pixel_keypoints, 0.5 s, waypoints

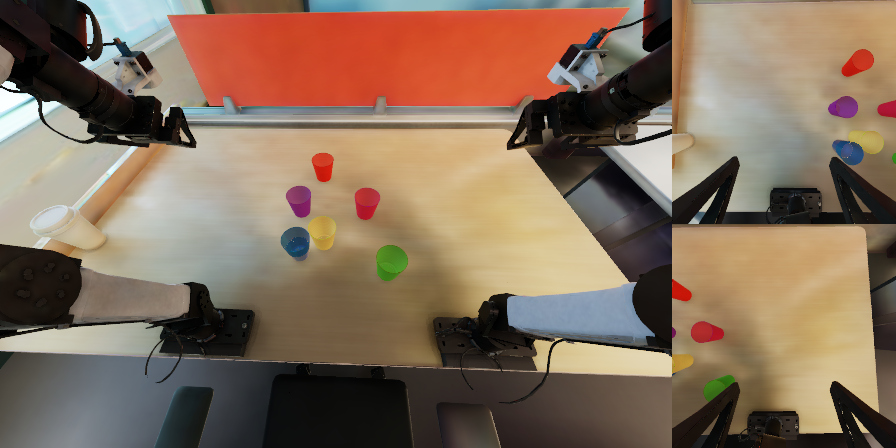R 370 -146 393, 4 13 99, 100 2 -4, 95. L -332 -161 427, 3 11 99, 100 4 -3, 95. Camera 567, -2 -58 -82

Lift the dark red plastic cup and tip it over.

L313336567393393542341387554
